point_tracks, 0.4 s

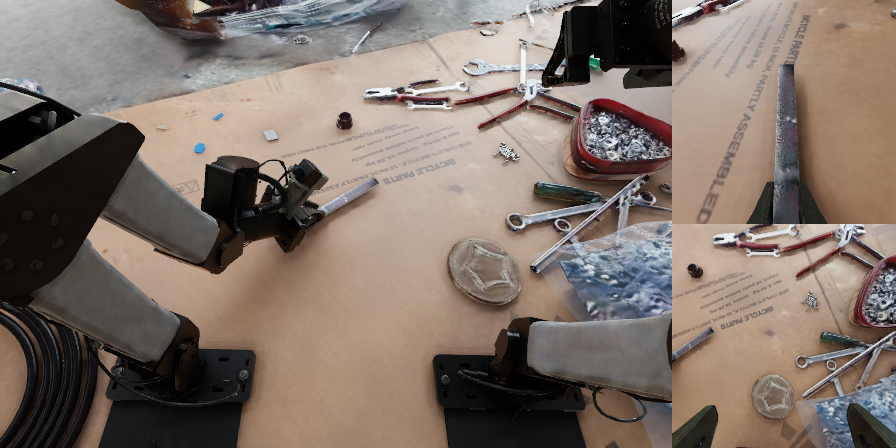R 283 -162 387, -1 6 100, 100 0 1, 92. L -36 -21 634, 69 -14 71, 57 71 -41, 18. Camera 549, 0 -53 -85
0: (709.9, 2.5, 0.267)
1: (542.1, 77.2, 0.386)
2: (642.8, 77.8, 0.387)
10: (260.2, 221.7, 0.549)
11: (321.8, 219.8, 0.627)
12: (310.4, 205.3, 0.642)

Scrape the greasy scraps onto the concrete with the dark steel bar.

0: (709.9, 2.7, 0.267)
1: (542.1, 77.2, 0.386)
2: (642.8, 77.8, 0.387)
10: (260.3, 220.7, 0.548)
11: (319.8, 214.9, 0.628)
12: (313.8, 207.2, 0.636)
